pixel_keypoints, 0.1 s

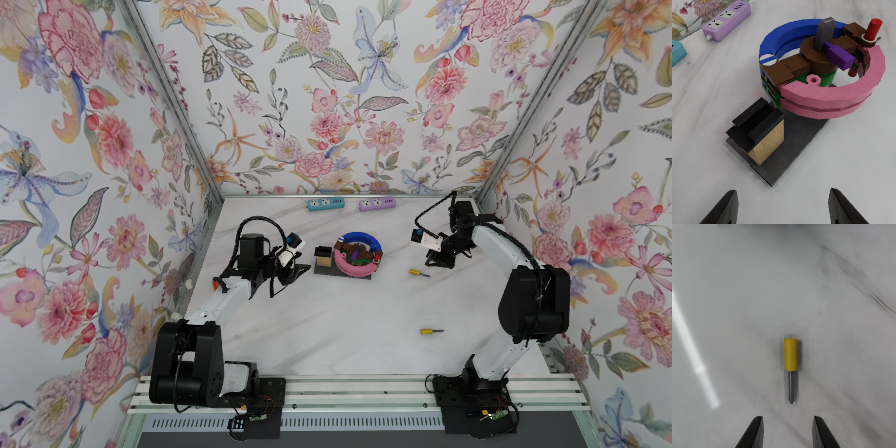R 304 117 912, -34 47 81, 36 -74 57, 28. L -104 116 869, 71 -6 70, 57 63 -52, 51. Camera 892, 0 -63 -77

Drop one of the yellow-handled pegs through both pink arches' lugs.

R619539530592571522595551528 L433566500474570497460542503
